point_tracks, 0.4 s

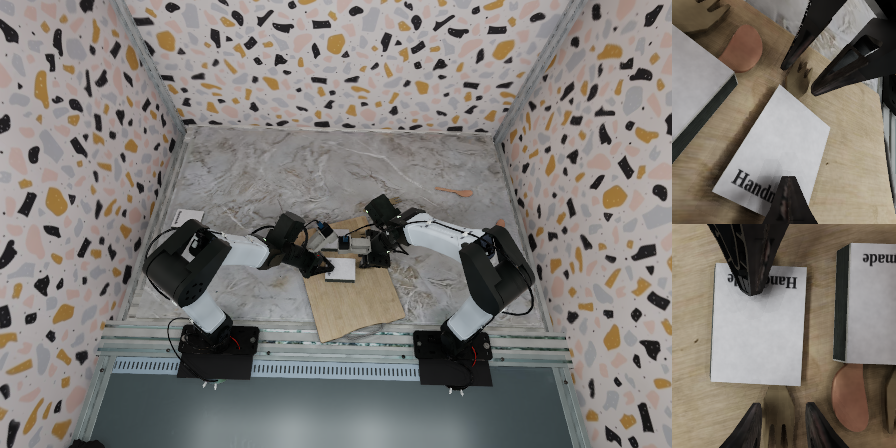R 76 104 1004, -43 47 77, -2 -86 51, 32. L -17 123 991, 79 34 51, 38 38 -84, 0. Camera 960, 2 -50 -87
0: (385.4, 242.5, 0.912)
1: (363.2, 268.9, 0.991)
2: (362.0, 252.2, 1.017)
10: (293.7, 255.1, 0.930)
11: (331.3, 269.4, 0.983)
12: (328.7, 265.9, 1.000)

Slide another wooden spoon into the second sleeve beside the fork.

0: (404.2, 225.2, 0.886)
1: (379.7, 255.2, 0.963)
2: (378.5, 234.7, 0.996)
10: (293.6, 255.8, 0.930)
11: (330.6, 269.9, 0.986)
12: (327.9, 266.4, 1.003)
